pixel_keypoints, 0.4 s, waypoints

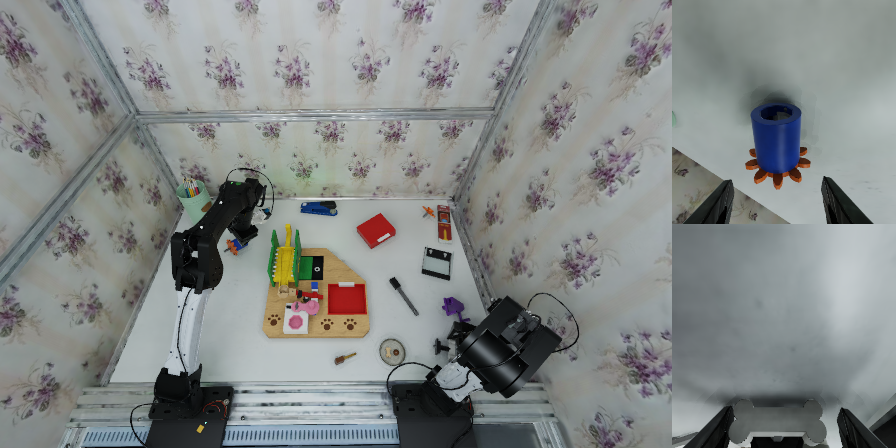R 334 364 829, -33 57 75, -18 74 -65, 72. L -340 47 1012, -36 55 76, 67 72 -20, 61. Camera 887, 0 -64 -77

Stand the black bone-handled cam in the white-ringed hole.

R646670500615664497616709506 L407491500411535499396505501
